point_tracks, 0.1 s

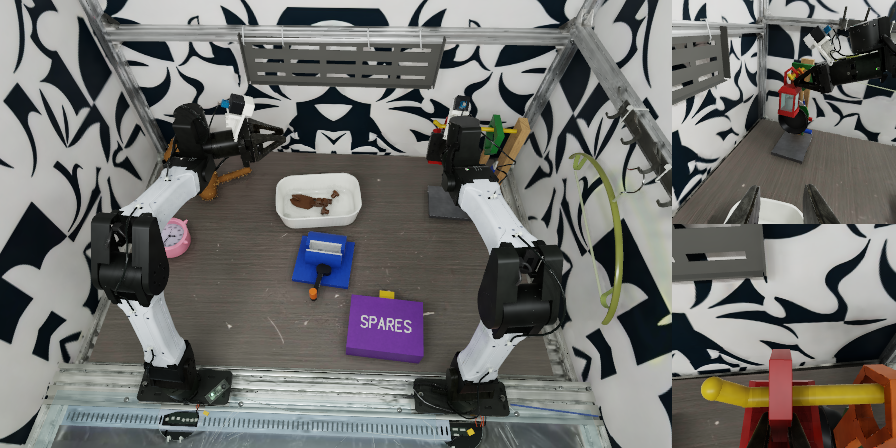R 268 -214 917, 11 -56 82, 99 11 -6, 10. L -127 -197 846, 97 -19 15, 24 79 -57, 28. Camera 925, 0 -57 -82
0: (454.1, 155.5, 0.819)
1: (440.8, 134.4, 0.918)
2: (453.3, 135.7, 0.916)
10: (224.0, 144.2, 0.828)
11: (280.4, 142.9, 0.833)
12: (277.0, 128.7, 0.860)

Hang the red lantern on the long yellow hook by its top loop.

0: (457.3, 158.6, 0.819)
1: (444.8, 136.6, 0.917)
2: (453.2, 137.3, 0.916)
10: (224.1, 144.3, 0.828)
11: (280.5, 143.0, 0.833)
12: (277.1, 128.8, 0.860)
